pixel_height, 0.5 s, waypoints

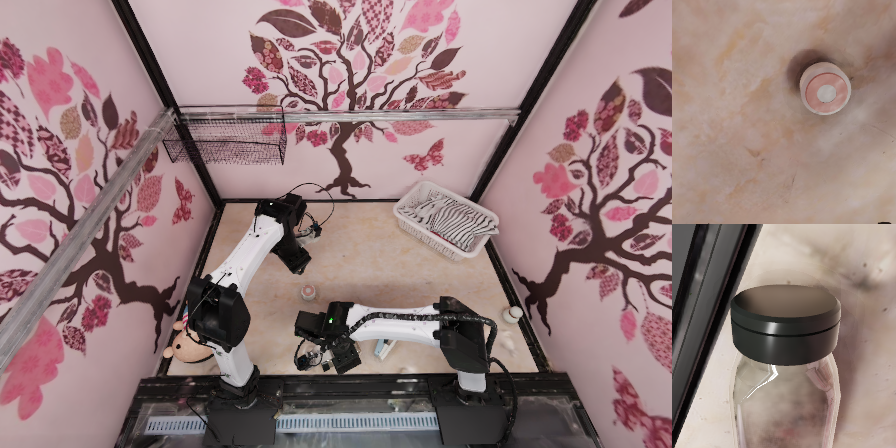R 11 827 211, 3 100 3, -44 -1 90, 84. L -128 712 430, 5 100 5, 69 0 -72, 70. Camera 897, 0 77 63, 100 0 0

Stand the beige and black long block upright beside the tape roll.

R342354022500500497498 L294264183499500500499
